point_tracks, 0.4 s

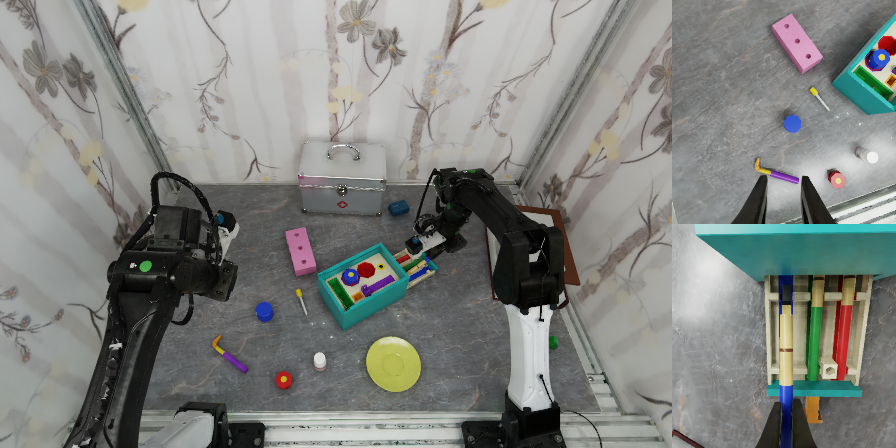R 251 79 964, -19 71 68, -50 -67 55, 9. L -212 102 712, 17 15 97, 95 25 -20, 25. Camera 881, 0 -63 -78
0: (450.4, 221.7, 0.882)
1: (435.7, 258.4, 0.956)
2: (428.5, 250.4, 0.972)
10: (192.2, 276.0, 0.595)
11: (236.6, 280.3, 0.707)
12: (215.9, 273.8, 0.716)

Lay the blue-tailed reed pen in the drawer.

0: (450.9, 225.8, 0.891)
1: (433.9, 260.3, 0.967)
2: (429.0, 254.8, 0.978)
10: (192.3, 275.9, 0.595)
11: (236.6, 280.3, 0.707)
12: (215.9, 273.8, 0.716)
